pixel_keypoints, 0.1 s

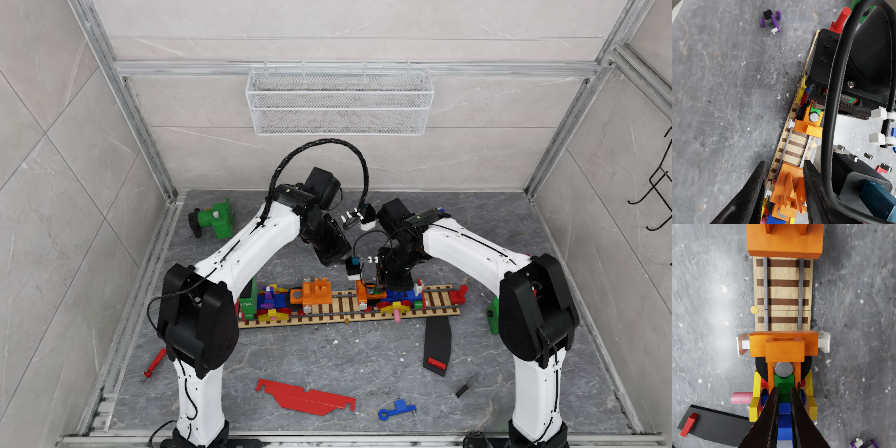R 108 148 906, -30 60 74, -9 -79 61, 12. L 16 66 859, 44 44 79, 39 69 -60, 36. Camera 888, 1 -64 -77

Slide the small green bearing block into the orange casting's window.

R580556508559602510558592503 L482510500511556502503532498
